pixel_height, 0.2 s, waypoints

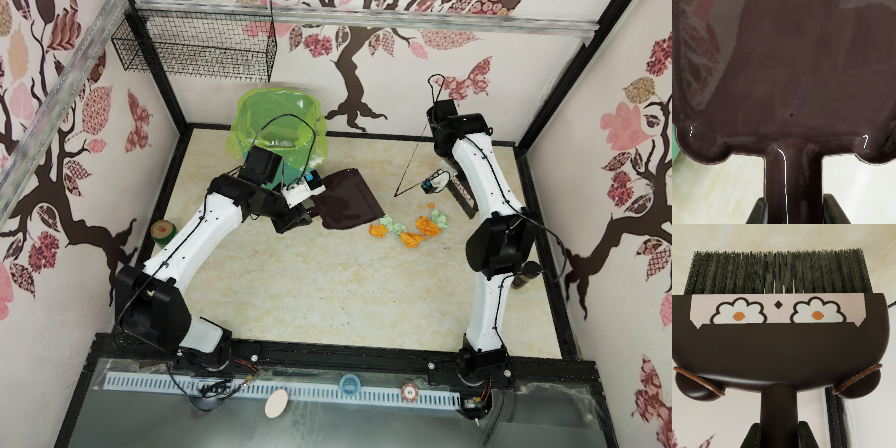R 361 762 613, 58 77 27, -41 0 91, 21. L -61 775 477, 57 79 24, 41 -2 -91, 29. Camera 983, 2 86 51, 100 -2 0

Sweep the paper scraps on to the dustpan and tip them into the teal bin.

R471169220500500500479 L309236121501511505471
